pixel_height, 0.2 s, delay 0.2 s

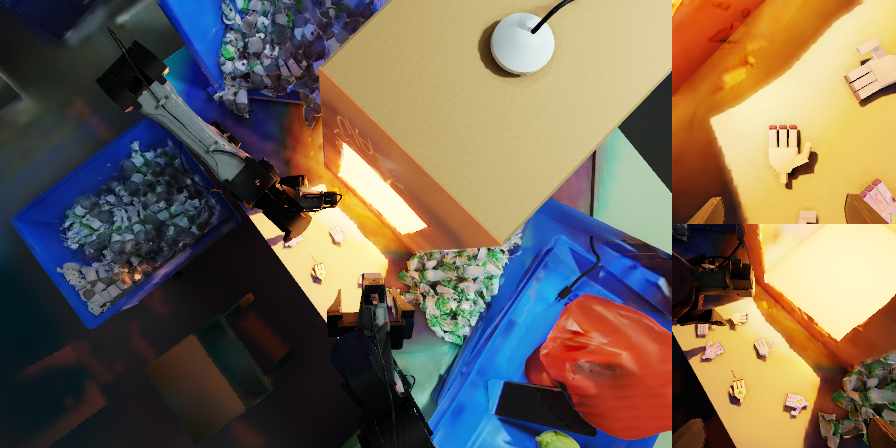R 55 682 -75, -1 73 68, 100 -1 2, 92. L -77 909 114, 36 93 1, 2 0 -100, 68. Camera 974, 0 100 7, 100 0 0

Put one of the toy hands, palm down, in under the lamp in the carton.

R364295295503498501500 L305209053500499502499
